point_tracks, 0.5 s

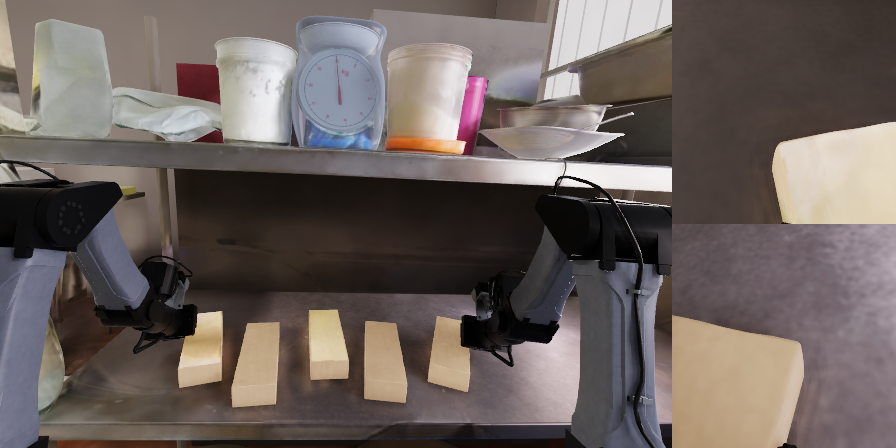R 325 273 769, -3 41 91, 99 16 -4, 0. L -359 246 763, -4 41 91, 99 -9 8, 0. Camera 441, 4 -98 -20
0: (494.8, 332.2, 0.660)
1: (466.7, 336.4, 0.770)
2: (475.0, 337.9, 0.769)
10: (162.5, 319.9, 0.653)
11: (189.9, 326.4, 0.763)
12: (181.2, 327.3, 0.762)

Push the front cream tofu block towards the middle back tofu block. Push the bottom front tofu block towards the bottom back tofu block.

0: (468.2, 331.8, 0.666)
1: (431.3, 338.9, 0.764)
2: (438.4, 339.1, 0.770)
10: (180.0, 325.5, 0.647)
11: (216.1, 334.9, 0.748)
12: (208.4, 334.8, 0.752)
